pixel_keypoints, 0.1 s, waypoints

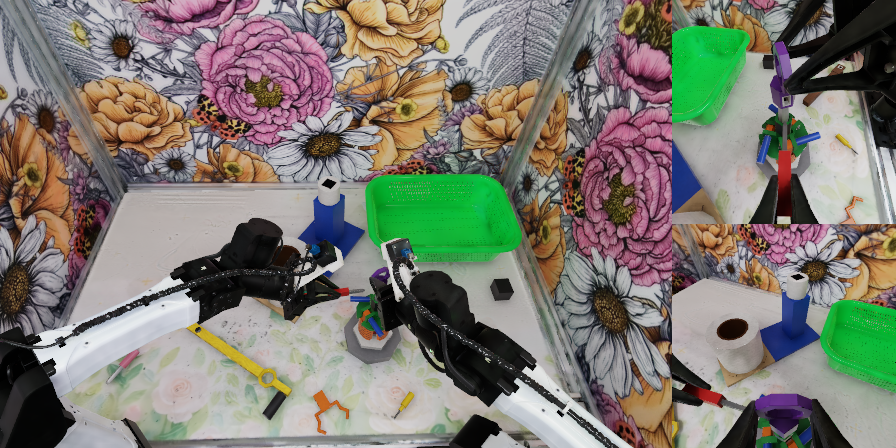R 85 97 726, -39 -38 84, 91 -33 27, 37. L -6 124 744, 85 22 49, 18 75 -64, 8. Camera 876, 0 -65 -76

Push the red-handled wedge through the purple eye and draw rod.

R590631469546570472556563459 L437588500498609503496595496
